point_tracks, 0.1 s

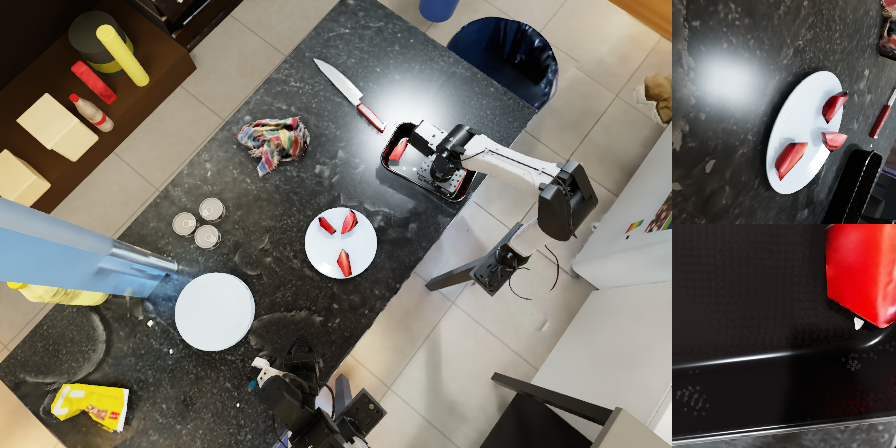R 264 -106 1110, 4 25 97, 83 53 -17, 42. L -78 267 944, -6 -60 80, -7 -80 -60, 19. Camera 1143, 0 -23 -97
0: (444.1, 167.1, 0.994)
1: (424.7, 178.5, 1.116)
2: (444.9, 190.3, 1.105)
10: (301.4, 389.5, 0.848)
11: (300.9, 335.8, 0.932)
12: (302.9, 346.6, 0.956)

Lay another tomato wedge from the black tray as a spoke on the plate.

0: (458.7, 161.3, 0.989)
1: (435.9, 172.5, 1.110)
2: (456.6, 183.9, 1.102)
10: (301.4, 389.5, 0.848)
11: (300.9, 335.7, 0.932)
12: (303.0, 346.7, 0.956)
